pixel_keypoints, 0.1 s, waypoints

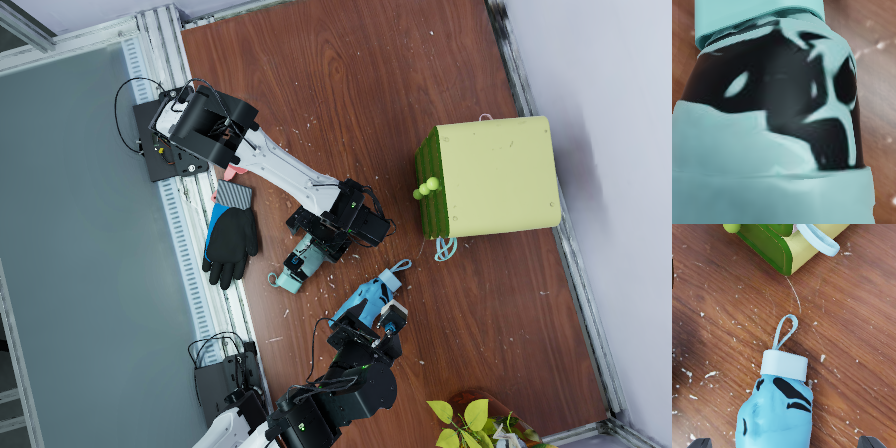R 74 166 725, 44 -50 75, 78 63 -4, 60. L -55 42 898, -33 43 84, -77 -63 2, 81. Camera 915, -1 -6 -100

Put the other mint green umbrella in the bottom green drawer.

R513714500523616501559660500 L493495499459509502496555498
